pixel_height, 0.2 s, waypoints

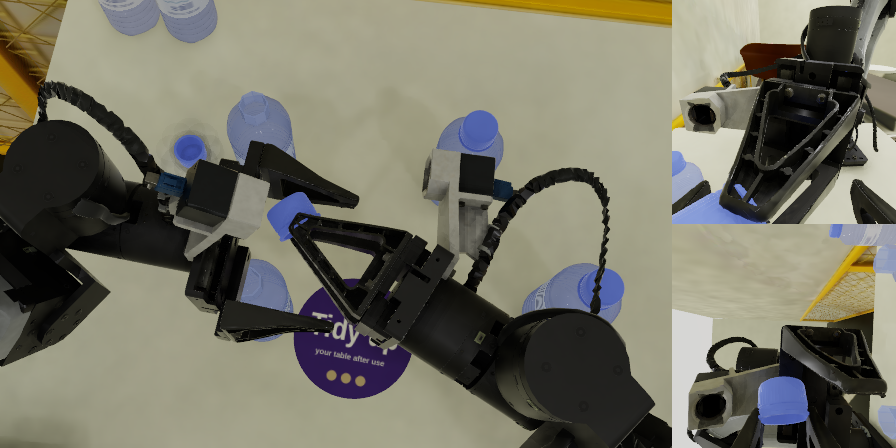R -19 455 129, -84 -6 54, -3 100 6, 30. L -4 481 119, 98 1 -20, -20 -2 -98, 92. Camera 701, 0 96 29, 100 0 0

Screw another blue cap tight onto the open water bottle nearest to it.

R317254225492500496470 L330259223501500499501
